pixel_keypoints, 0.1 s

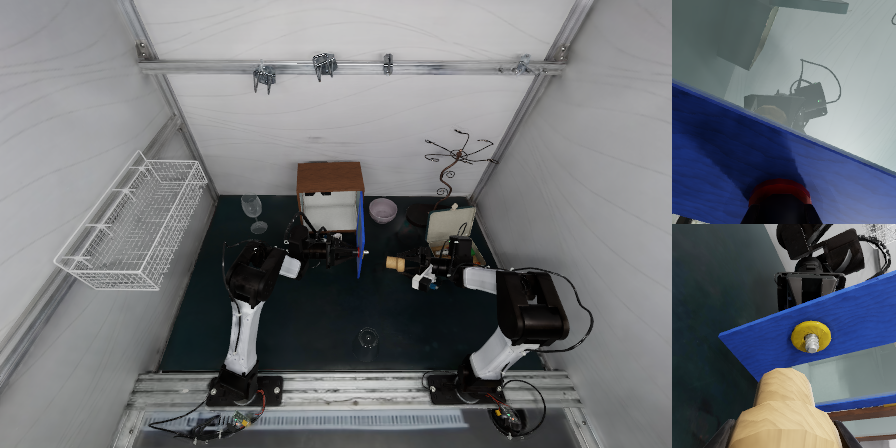R 208 126 879, -96 -6 28, -7 -90 -42, 54. L 57 92 900, 100 3 -2, 2 -90 -43, 24. Camera 883, 1 -64 -77

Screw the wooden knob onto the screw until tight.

R598548515560546489561539494 L481540500517538505517545494
